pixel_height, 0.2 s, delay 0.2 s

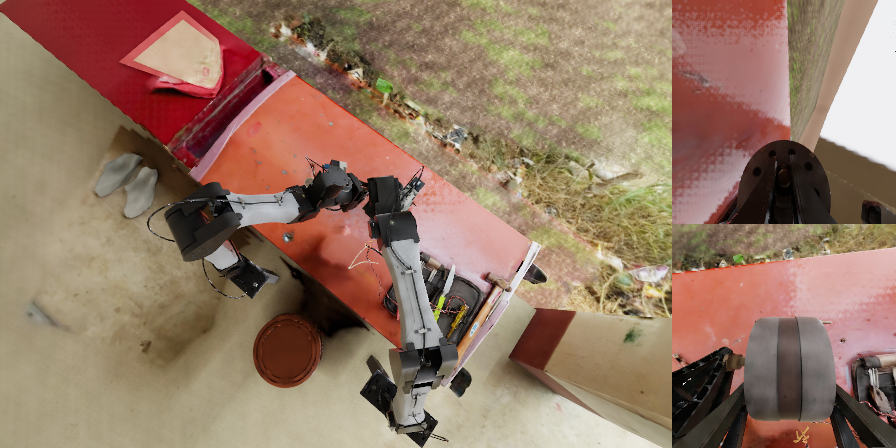R 151 748 226, 25 88 41, 75 10 -66, 74. L 101 784 302, 81 49 33, 37 -86 35, 15. Camera 894, 0 97 24, 100 0 0

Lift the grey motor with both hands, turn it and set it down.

R385214092495493497460 L363195053494487506485
